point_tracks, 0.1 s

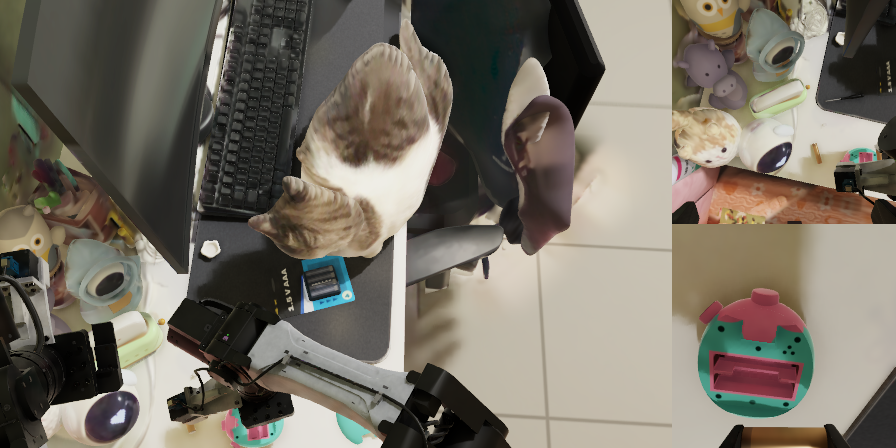R -94 234 1049, 2 45 90, -28 -86 43, 44. L -286 136 817, -7 -4 100, 99 -16 6, 95. Camera 1101, 0 -44 -90
0: (255.8, 373.7, 0.941)
1: (271.6, 420.9, 1.035)
2: (260.0, 375.9, 1.062)
10: (24.5, 381.4, 0.698)
11: (117.4, 344.3, 0.821)
12: (7.3, 363.0, 0.814)

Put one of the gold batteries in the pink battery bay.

0: (247.6, 384.1, 0.940)
1: (261.9, 429.5, 1.034)
2: (254.7, 386.3, 1.060)
